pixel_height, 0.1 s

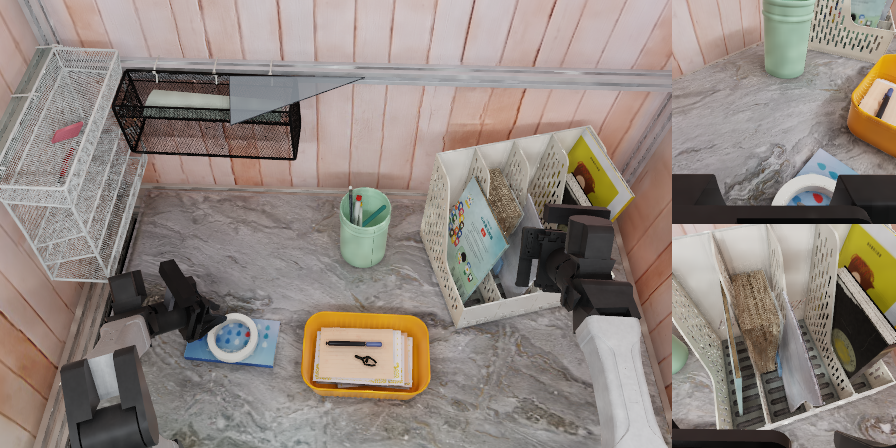R 361 895 519, 6 65 76, 100 0 -8, 74. L -234 1064 521, 75 42 51, 58 -5 -82, 27. Camera 1134, 0 82 57, 100 0 0

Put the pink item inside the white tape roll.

R544272239500500500500 L215311075502499502501
